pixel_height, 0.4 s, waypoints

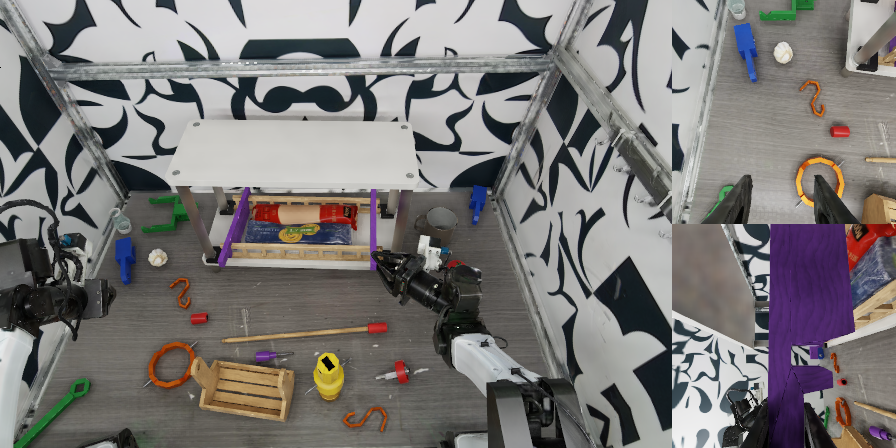R 79 665 453, -77 4 63, 3 100 -2, 24. L -452 663 373, -6 82 57, 99 0 11, 45. Camera 889, 0 77 63, 100 1 0

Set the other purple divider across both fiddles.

R377239229510498500476 L098295225500500500499
